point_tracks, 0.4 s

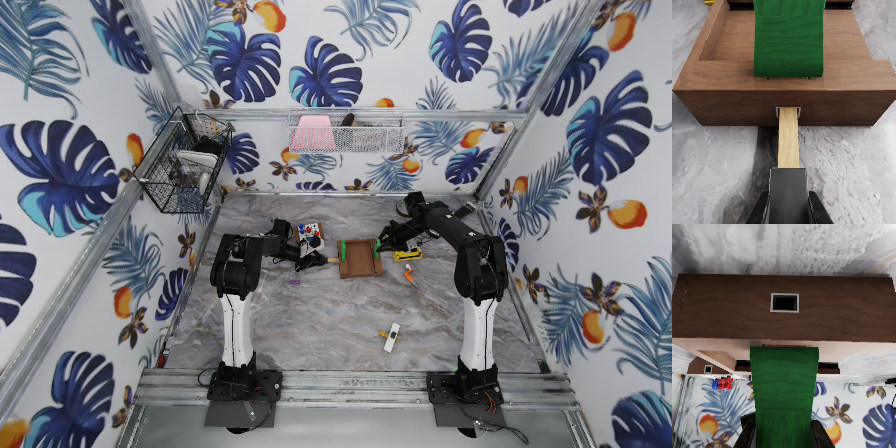R 153 75 976, -71 46 54, 5 79 -61, 30. L -56 134 1028, 86 28 44, 7 77 -63, 20. Camera 907, 0 -63 -78
0: (409.1, 230.3, 0.911)
1: (378.9, 239.7, 0.991)
2: (381.0, 251.8, 0.961)
10: (290.3, 253.0, 0.976)
11: (320.9, 265.3, 1.015)
12: (320.5, 256.0, 1.040)

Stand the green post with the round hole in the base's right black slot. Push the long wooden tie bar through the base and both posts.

0: (409.2, 230.3, 0.911)
1: (379.2, 241.1, 0.987)
2: (380.7, 250.2, 0.964)
10: (292.4, 252.2, 0.973)
11: (322.4, 263.0, 1.021)
12: (322.0, 256.7, 1.038)
